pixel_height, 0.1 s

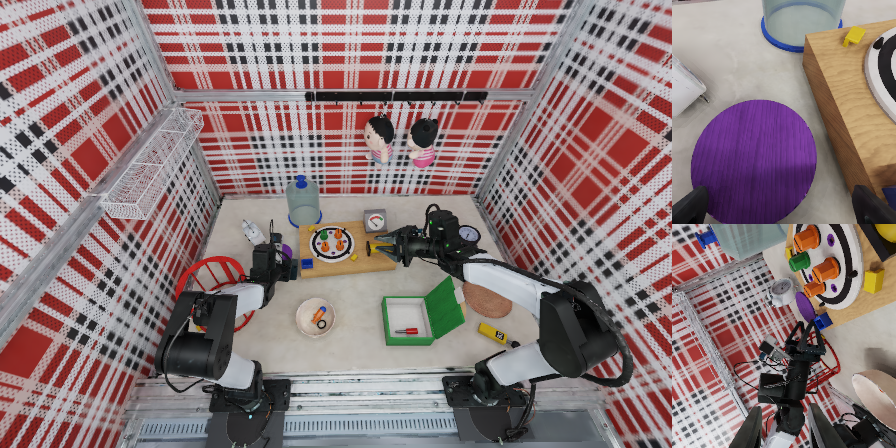R 131 634 482, -87 34 35, 15 87 -46, 31. L -180 769 514, 7 60 80, 99 3 -11, 93. Camera 837, 0 75 66, 100 -1 0

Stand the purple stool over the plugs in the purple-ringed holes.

R380244204500500500501 L277258075510489498501
